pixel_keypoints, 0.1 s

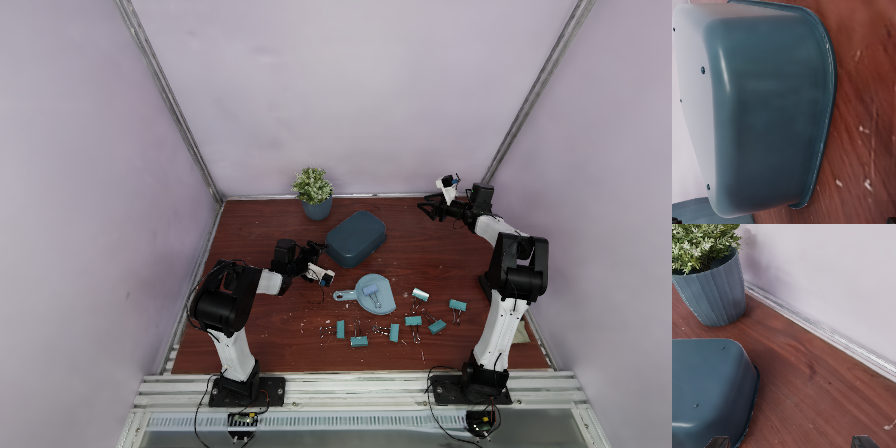R 317 -80 968, -77 -28 57, 63 -50 60, 50. L -50 120 963, 65 -16 74, -27 87 42, 87. Camera 874, -1 -64 -77

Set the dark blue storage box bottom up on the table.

R622480500584473503591461497 L449572461471581466481539468
